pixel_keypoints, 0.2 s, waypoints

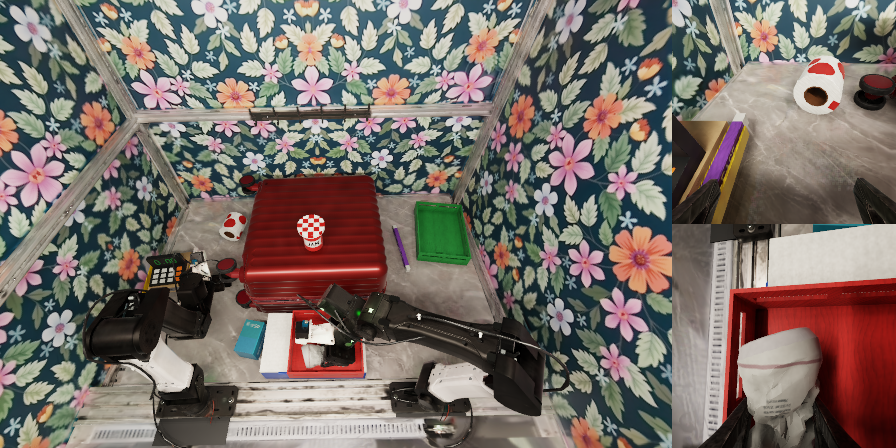R -27 327 729, -49 68 54, -1 -63 78, 44. L -414 142 954, -21 -52 83, 98 -12 17, 94. Camera 897, -2 -64 -77

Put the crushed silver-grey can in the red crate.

R515663507490702531490691484 L369603500
